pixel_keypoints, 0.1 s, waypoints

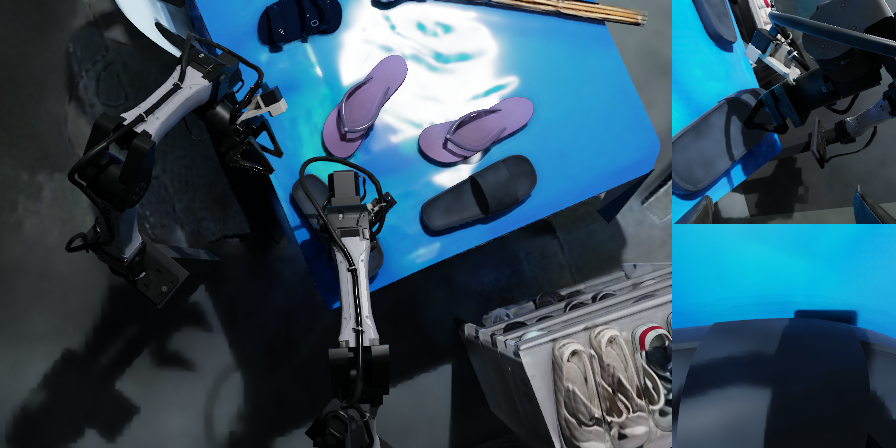R 22 30 1281, 2 14 99, 64 76 -12, 66. L -121 -122 1181, 76 63 18, -16 45 -88, 79. Camera 1331, 0 -7 -100

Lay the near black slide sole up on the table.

R513520437503490440534528446 L387341500431418502443391498
